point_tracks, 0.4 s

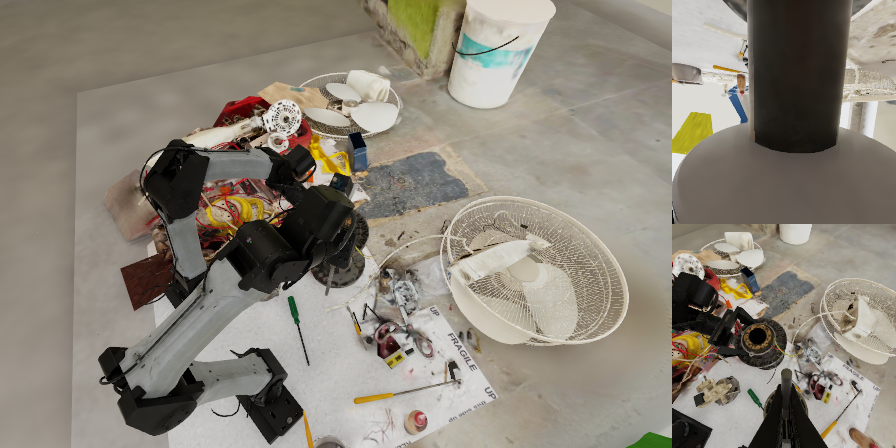R 9 18 664, 35 -13 93, 90 33 -29, 7. L -16 1 886, 74 67 -12, 63 -61 49, 91. Camera 893, 0 -60 -80
0: (315.8, 245.0, 0.553)
1: (334.5, 231.2, 0.668)
2: (347.4, 236.0, 0.660)
10: (295.6, 193.4, 0.900)
11: (343.1, 211.6, 0.913)
12: (315.3, 238.1, 0.858)

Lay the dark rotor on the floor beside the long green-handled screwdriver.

0: (318.8, 263.8, 0.557)
1: (331.6, 260.5, 0.675)
2: (341.2, 263.9, 0.670)
10: (295.2, 193.2, 0.901)
11: (341.4, 212.5, 0.912)
12: (316.5, 236.4, 0.862)
